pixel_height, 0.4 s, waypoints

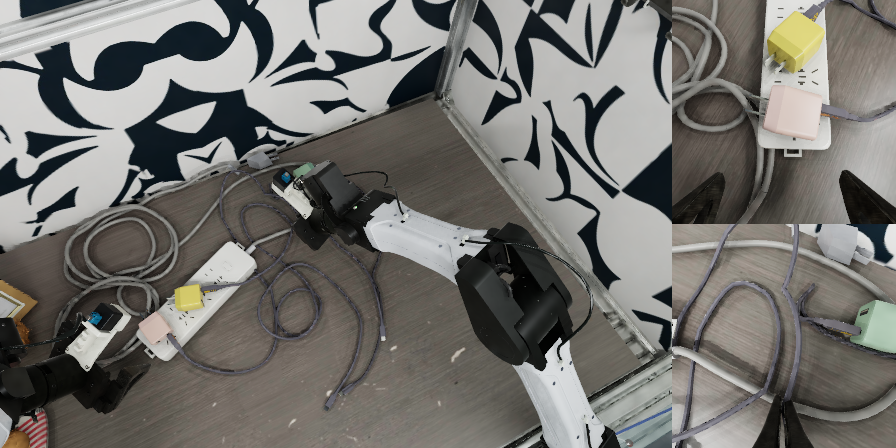R -76 748 411, -50 78 39, 60 -1 80, 4. L -358 718 150, 36 80 48, 79 1 -61, 95. Camera 776, -1 88 47, 100 1 0

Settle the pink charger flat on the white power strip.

R300219037501499502496 L128354056498501497501
